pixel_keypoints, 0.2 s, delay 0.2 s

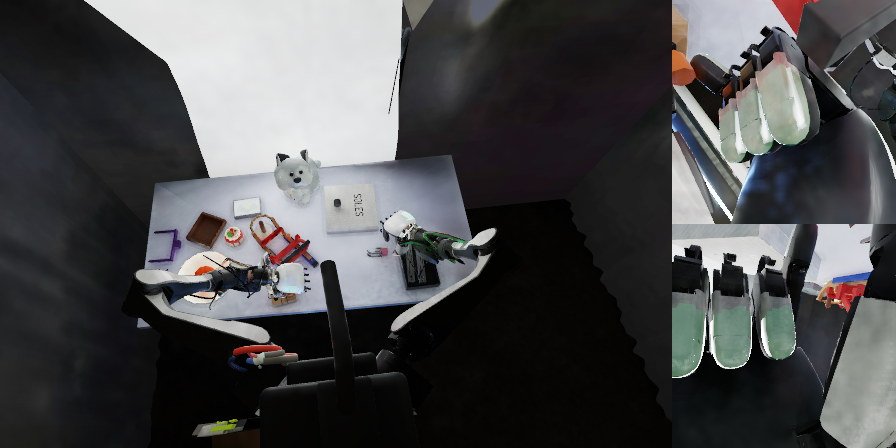R 195 76 1355, -50 63 60, 46 78 -43, 40, tips 28 100 70, 35 37 77, 15 70 -3, 30 67 -19, 44 66 -31. L -155 231 1284, -6 51 86, 97 -16 16, 16, tips 8 -94 84, 7 -52 87, 16 -80 19, 36 -79 13, 54 -79 7. Camera 1281, -1 -48 -88

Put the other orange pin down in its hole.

R577498500554522500561539503t500499500i500500500 L442570459448590463442592464
